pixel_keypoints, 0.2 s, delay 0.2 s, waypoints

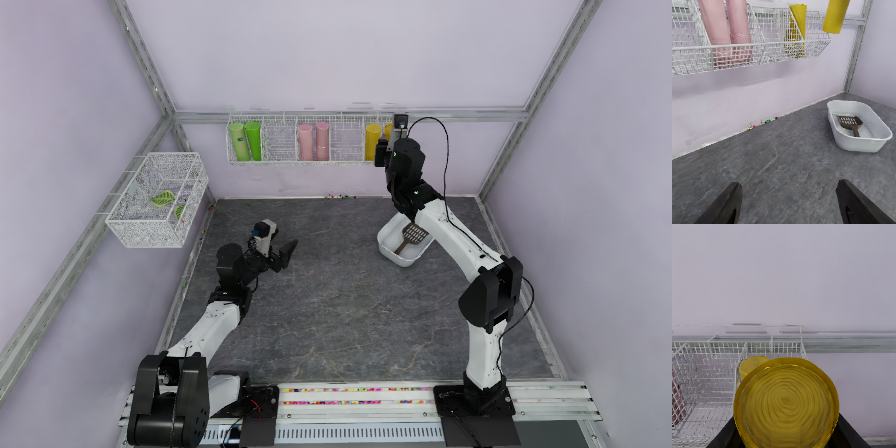R 155 -241 797, 3 -80 61, 100 1 -4, 42. L -145 38 817, 56 -57 59, 82 44 -36, 67. Camera 896, 0 -63 -78

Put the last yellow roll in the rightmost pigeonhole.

R555401574549357558556357558 L418561499461530500438510500
